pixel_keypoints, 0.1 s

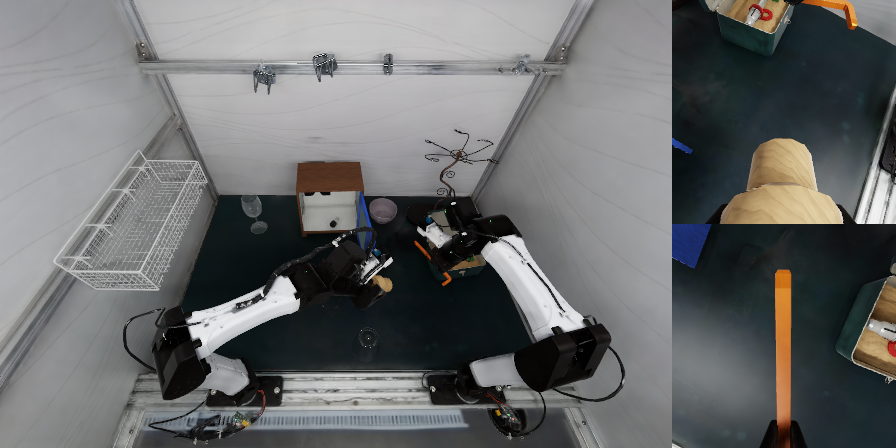R 286 107 784, -13 39 91, 85 -43 31, 6. L 105 165 719, 70 22 68, 47 57 -67, 54. Camera 883, 1 -64 -77

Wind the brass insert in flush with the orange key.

R630524553609544553615543543 L523599525549620548539613509
